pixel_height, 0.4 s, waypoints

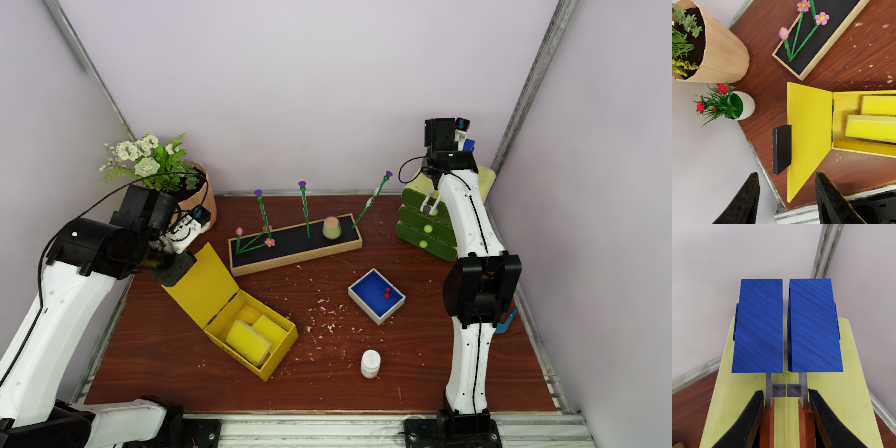R 288 595 681, 44 61 66, 84 -2 -54, 33. L -333 573 383, -11 87 48, 77 38 -51, 43. Camera 877, -1 77 64, 100 2 0

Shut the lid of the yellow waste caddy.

R453167278504503499467 L177260304500500500501
